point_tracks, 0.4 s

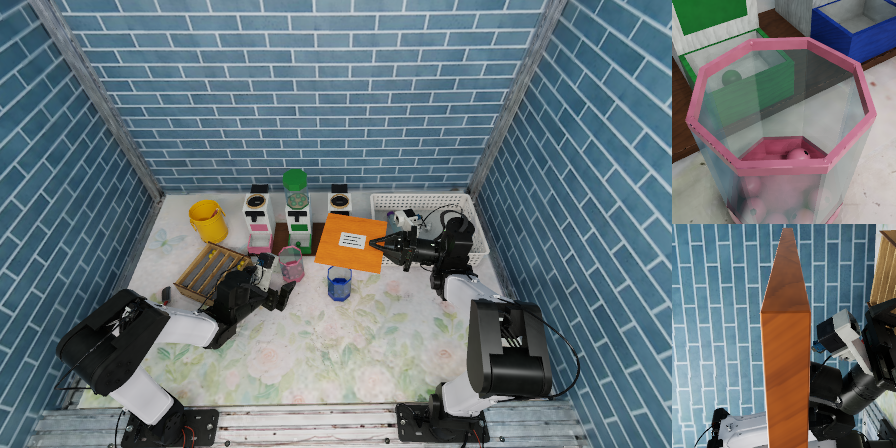R 91 48 771, -98 -14 12, 0 65 76, 6. L -159 149 913, 47 -33 82, 86 40 -33, 90. Camera 867, 0 -64 -77
0: (426.4, 252.2, 0.756)
1: (375.2, 241.0, 0.761)
2: (374.2, 247.6, 0.781)
10: (249.3, 300.0, 0.815)
11: (294.9, 286.6, 0.895)
12: (263.4, 268.7, 0.931)

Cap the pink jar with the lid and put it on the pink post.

0: (426.4, 252.1, 0.757)
1: (375.1, 241.8, 0.764)
2: (374.3, 246.9, 0.779)
10: (262.6, 290.0, 0.857)
11: (305.0, 277.8, 0.938)
12: (274.0, 261.1, 0.974)
